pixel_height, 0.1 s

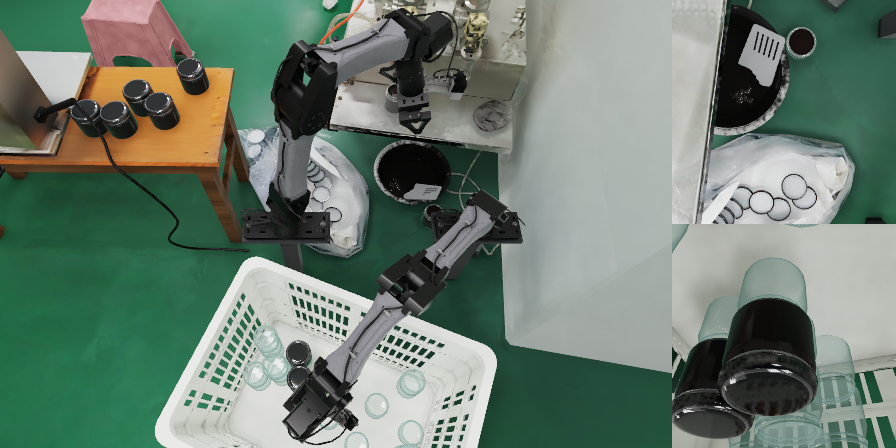R -67 1109 138, -30 94 18, -60 -4 -80, 86. L 187 821 709, 26 97 -1, -1 -1 -100, 91. Camera 1302, 0 89 46, 100 0 0

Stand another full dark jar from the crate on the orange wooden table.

R309384187505501499501 L416114481500500500501
